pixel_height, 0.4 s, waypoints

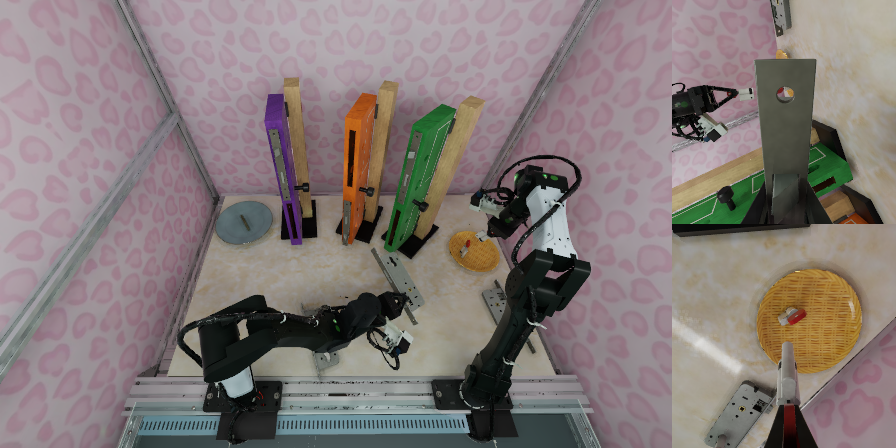R 482 693 520, -5 99 16, 75 -7 66, 6. L 180 735 325, 80 30 52, -41 91 9, 20. Camera 883, 0 78 63, 100 0 0

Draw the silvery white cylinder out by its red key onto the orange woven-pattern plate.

R489244101489501494494 L401299148500500499480
